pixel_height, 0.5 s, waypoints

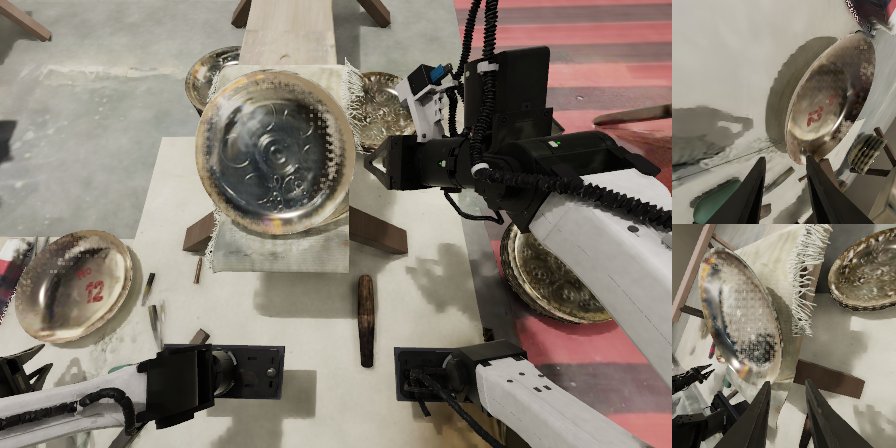R 61 374 244, -60 67 45, 80 49 34, 35. L -595 624 -41, -9 84 53, -17 -54 83, 40. Camera 708, -1 93 36, 100 1 0

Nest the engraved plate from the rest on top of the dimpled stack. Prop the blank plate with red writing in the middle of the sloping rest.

R365148336497503501501 L054345066510500505501
